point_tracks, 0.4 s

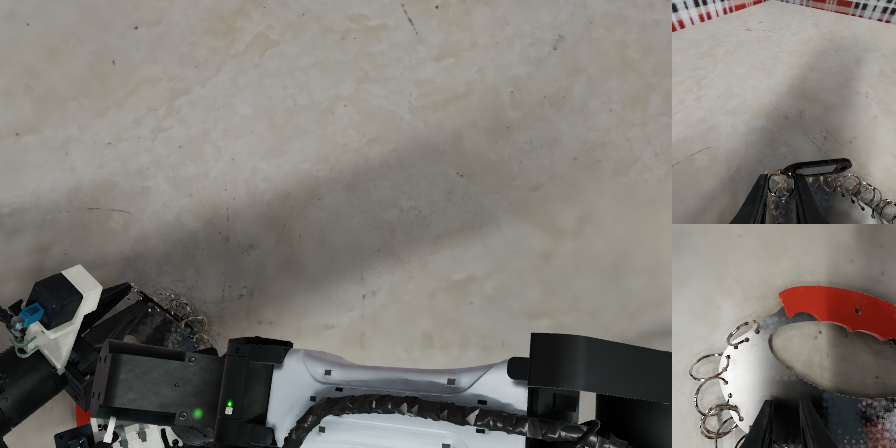R -158 191 730, -44 35 83, -30 -93 23, 20. L -195 73 715, 65 -53 54, 73 65 -23, 20. Camera 773, -1 -24 -97
0: (209.1, 404.5, 0.631)
1: (175.9, 444.8, 0.726)
2: (165.2, 403.1, 0.735)
10: (14.9, 384.9, 0.650)
11: (141.7, 316.6, 0.711)
12: (113.1, 287.5, 0.720)

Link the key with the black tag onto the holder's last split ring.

0: (213.6, 406.6, 0.633)
1: (182.8, 447.1, 0.729)
2: (172.0, 405.4, 0.738)
10: (27.9, 379.8, 0.668)
11: (139.8, 301.6, 0.731)
12: (125.2, 288.0, 0.735)
